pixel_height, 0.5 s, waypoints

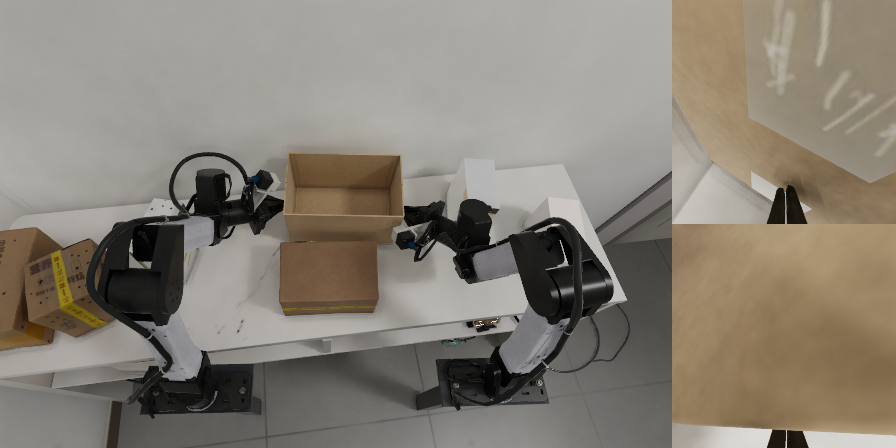R 170 827 473, -74 26 62, 6 -89 45, 0. L -112 825 483, 84 38 39, 45 -7 -89, 0. Camera 920, 1 89 46, 100 -2 0

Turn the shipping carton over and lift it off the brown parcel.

R391219076501488502500 L295216079501515494500
